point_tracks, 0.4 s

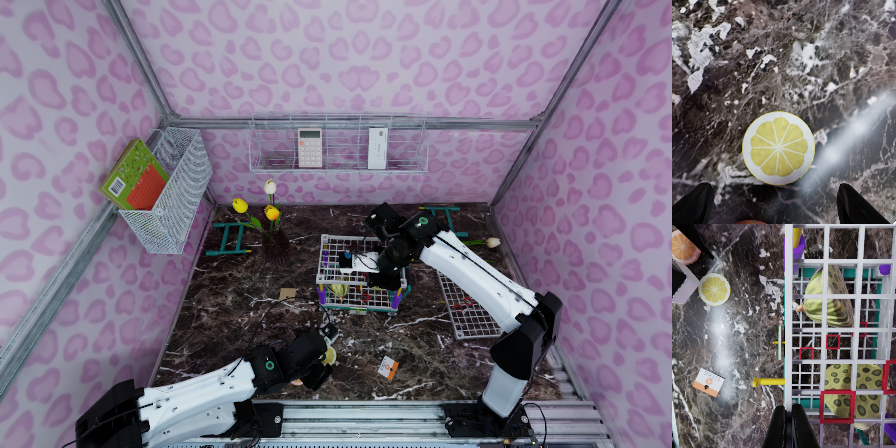R 90 148 741, -32 58 75, 7 -77 63, 4. L -48 363 787, 36 27 89, 70 55 -45, 76. Camera 886, -1 -63 -77
0: (393.7, 259.0, 0.651)
1: (371.5, 286.3, 0.734)
2: (371.4, 278.0, 0.748)
10: (296.8, 365.2, 0.680)
11: (330.5, 371.8, 0.765)
12: (306.7, 344.9, 0.808)

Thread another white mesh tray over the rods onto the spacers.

0: (392.7, 261.2, 0.660)
1: (370.8, 287.1, 0.743)
2: (370.8, 280.1, 0.756)
10: (296.7, 365.2, 0.680)
11: (330.5, 371.8, 0.765)
12: (306.6, 345.0, 0.808)
